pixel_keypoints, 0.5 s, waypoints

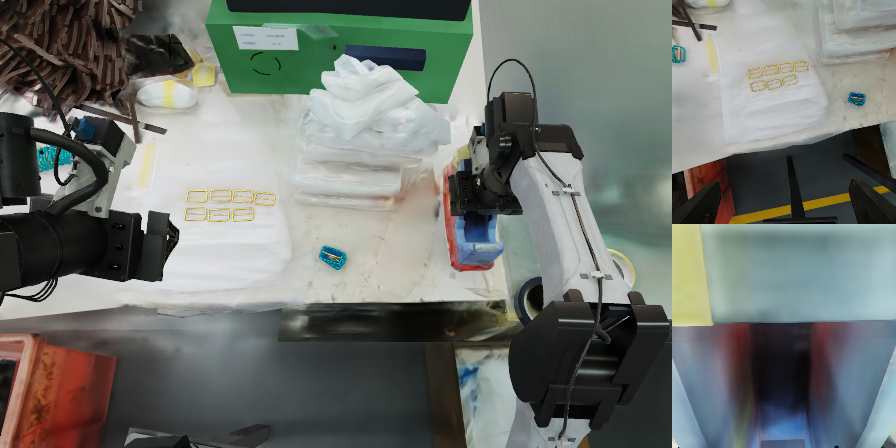R 245 -33 730, 4 24 97, 100 -2 -4, 67. L -230 8 468, 9 -8 99, 98 16 -8, 91. Camera 743, 0 -39 -92

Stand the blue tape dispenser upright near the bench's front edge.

R650455558616493543640493548 L218531500348523499252499500
